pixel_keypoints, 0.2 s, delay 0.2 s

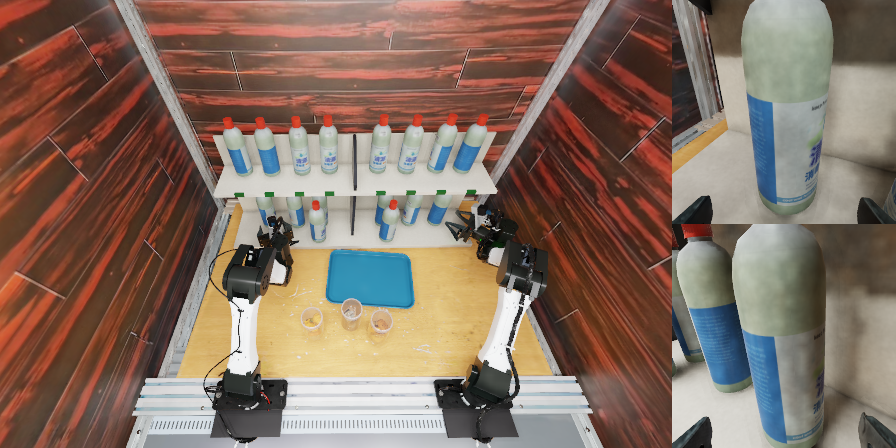R 457 -21 1054, -72 -53 46, 70 -51 50, 81. L -247 5 1045, -39 -68 62, 92 -30 25, 81. Camera 902, -1 -63 -78

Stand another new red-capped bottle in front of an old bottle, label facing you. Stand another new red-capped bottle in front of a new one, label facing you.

R648514491610500490625478491 L445534496450492495422506492
